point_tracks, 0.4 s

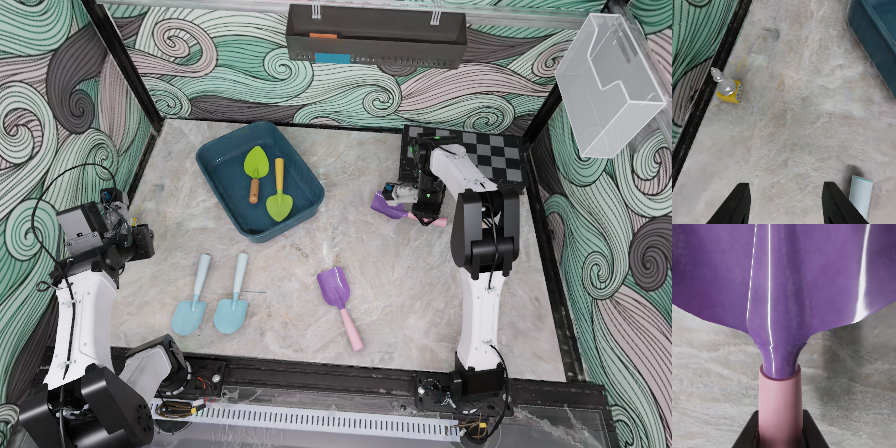R 233 -14 988, 11 58 81, 35 -78 52, 23. L -430 28 834, -13 -19 97, 98 -16 10, 45. Camera 893, 1 -50 -87
0: (430.5, 188.1, 0.891)
1: (424.3, 225.0, 0.977)
2: (428.0, 212.2, 0.999)
10: (114.9, 251.2, 0.717)
11: (154.2, 234.4, 0.837)
12: (123.2, 239.4, 0.831)

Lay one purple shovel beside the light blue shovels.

0: (432.3, 184.3, 0.874)
1: (426.2, 217.2, 0.969)
2: (428.0, 211.0, 0.979)
10: (114.9, 251.2, 0.717)
11: (154.4, 234.4, 0.837)
12: (122.9, 239.4, 0.831)
